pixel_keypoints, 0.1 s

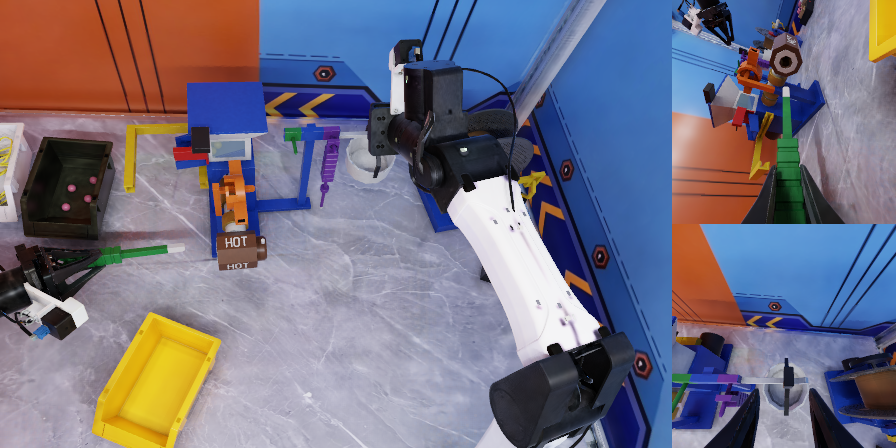R 79 -162 755, -20 -42 89, 98 -9 18, 43. L -367 56 763, 80 -34 50, -6 78 62, 20. Camera 847, 14 -50 -85

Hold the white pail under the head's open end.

R579371500531341499573338501 L172606497264570485259550495
